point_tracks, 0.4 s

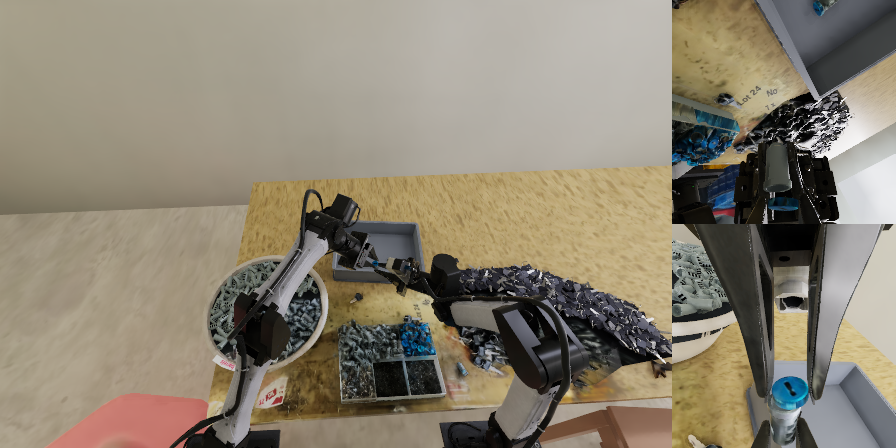R 125 128 862, -87 -25 42, 38 -88 27, 13. L 103 107 834, 68 45 58, 40 -89 22, 16. Camera 896, -2 -66 -75
0: (420.7, 282.0, 0.811)
1: (377.4, 273.7, 0.858)
2: (381.3, 263.1, 0.866)
10: (344.4, 244.4, 0.765)
11: (375.4, 256.3, 0.838)
12: (370.5, 268.2, 0.830)

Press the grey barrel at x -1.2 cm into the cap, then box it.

0: (420.0, 282.4, 0.810)
1: (376.8, 274.0, 0.856)
2: (380.0, 264.9, 0.864)
10: (343.7, 247.1, 0.772)
11: (373.6, 260.6, 0.845)
12: (369.2, 270.9, 0.837)
